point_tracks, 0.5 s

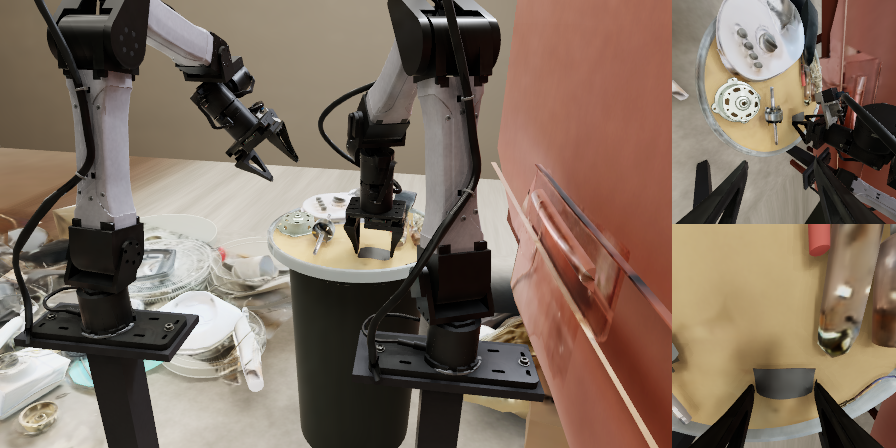R 72 46 905, 2 87 50, 98 9 -20, 59. L -107 -111 929, 66 68 31, 73 -50 -47, 63. Camera 404, 0 -92 -38
0: (375.8, 190.6, 0.845)
1: (353.5, 246.5, 0.913)
2: (395.7, 250.8, 0.898)
10: (234.4, 118.9, 0.892)
11: (295.2, 153.5, 0.910)
12: (265.8, 177.6, 0.949)

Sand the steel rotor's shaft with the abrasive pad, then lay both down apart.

0: (375.4, 188.9, 0.846)
1: (348.7, 244.8, 0.915)
2: (400.8, 249.7, 0.895)
10: (234.4, 118.9, 0.892)
11: (295.2, 153.6, 0.910)
12: (265.9, 177.5, 0.949)
